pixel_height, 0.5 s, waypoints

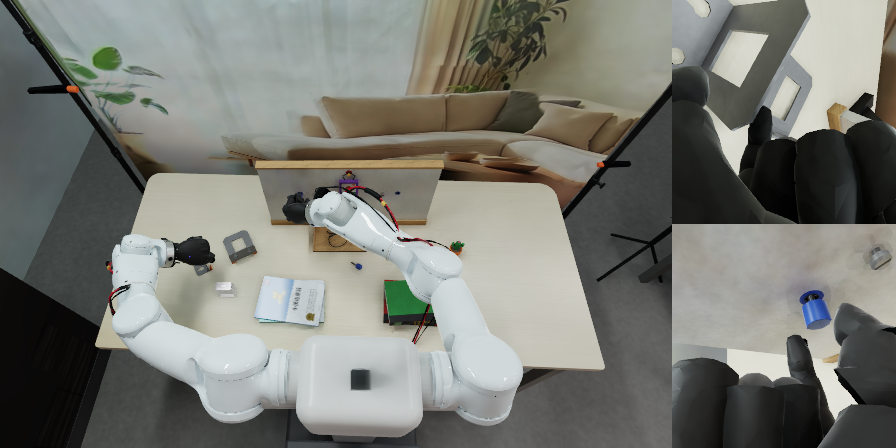R -139 1079 752, 9 66 74, 99 -10 -3, 31, tips -9 -133 192, -6 -170 191, -20 -127 109, -5 -129 101, 11 -124 92. L -471 1183 615, -14 95 28, 88 0 47, 36, tips -28 113 191, -29 158 187, -34 122 110, -15 126 104, -3 128 97. Camera 1277, -2 85 52, 100 2 0

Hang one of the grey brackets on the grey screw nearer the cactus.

R300201199500500500503t501500499i500501500 L200255092500500500480t509512496i506492495
